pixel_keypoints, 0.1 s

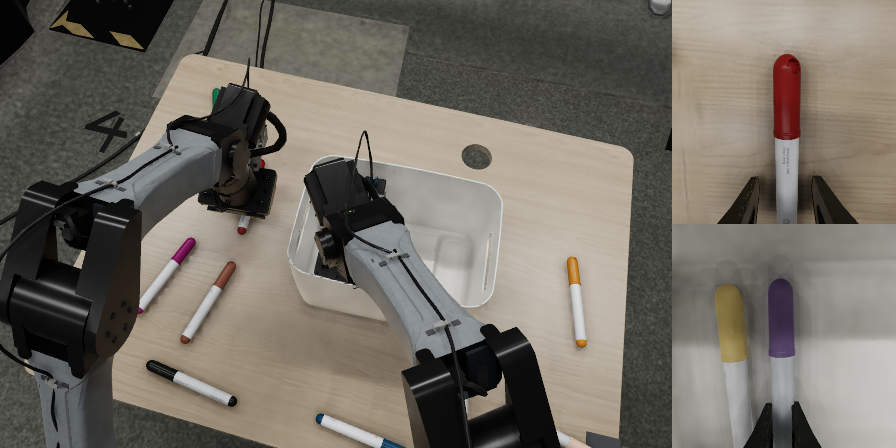R 33 64 841, 7 21 98, 97 20 -11, 14. L -136 -32 908, 4 23 97, 98 16 -8, 39. Camera 807, 0 -46 -89

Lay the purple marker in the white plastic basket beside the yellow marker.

R520547501513564500532570501 L397434500431473500396464500
